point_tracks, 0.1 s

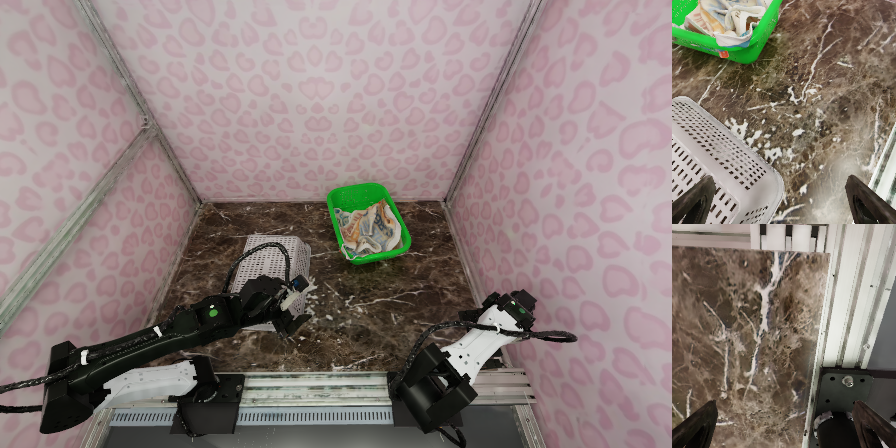R 372 332 739, 7 60 80, 4 80 -60, 96. L -103 218 740, 58 10 81, 55 68 -48, 96. Camera 904, 0 -63 -78
0: (487.1, 331.9, 0.643)
1: (463.5, 322.5, 0.774)
2: (478.1, 367.5, 0.704)
10: (264.1, 309.5, 0.643)
11: (309.3, 320.3, 0.712)
12: (288.9, 286.0, 0.768)

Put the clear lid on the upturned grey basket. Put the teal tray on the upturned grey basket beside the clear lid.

0: (491.3, 339.6, 0.631)
1: (469.3, 329.2, 0.762)
2: (477.3, 375.5, 0.692)
10: (265.1, 319.3, 0.625)
11: (310.1, 336.5, 0.685)
12: (295.3, 296.1, 0.746)
